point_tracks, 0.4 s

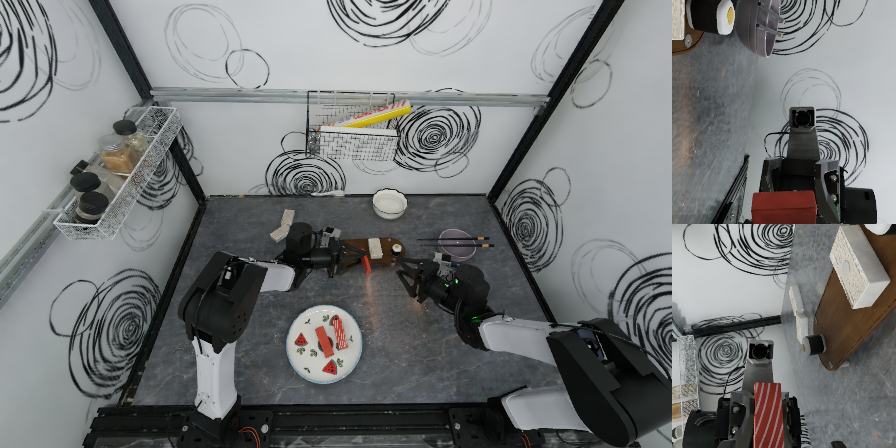R 178 116 765, -67 -40 62, 7 80 60, 43. L 67 91 788, 98 0 21, 13 -77 -63, 24. Camera 800, 1 -64 -77
0: (442.2, 291.7, 0.691)
1: (402.8, 258.5, 0.746)
2: (401.1, 275.2, 0.784)
10: (317.1, 257.9, 0.763)
11: (361.5, 251.2, 0.774)
12: (358.6, 262.2, 0.802)

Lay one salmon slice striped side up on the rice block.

0: (439.1, 292.0, 0.682)
1: (399.0, 257.1, 0.713)
2: (395.2, 270.9, 0.760)
10: (321.6, 248.2, 0.765)
11: (366.5, 244.2, 0.760)
12: (365.1, 251.6, 0.785)
